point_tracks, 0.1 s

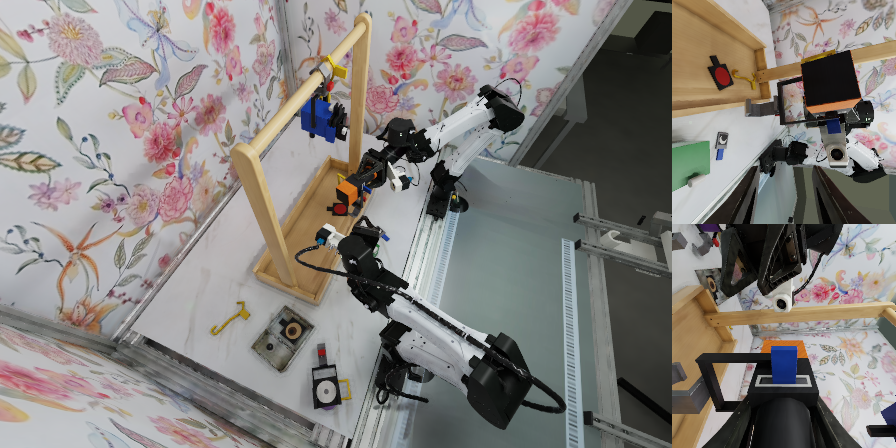R 67 -120 826, -68 62 -39, -7 -58 -81, 46. L 69 5 786, 9 -65 75, 23 -72 -65, 47. Camera 883, -1 -56 -83
0: (385.1, 159.6, 0.873)
1: (359.6, 190.0, 0.853)
2: (359.4, 173.8, 0.800)
10: (360.4, 258.7, 0.696)
11: (365.0, 216.9, 0.764)
12: (358.0, 234.5, 0.808)

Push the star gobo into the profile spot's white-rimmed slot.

0: (388.1, 160.5, 0.853)
1: (361.1, 189.4, 0.827)
2: (357.9, 174.5, 0.792)
10: (358.3, 263.9, 0.691)
11: (368.9, 224.9, 0.768)
12: (358.2, 244.1, 0.809)
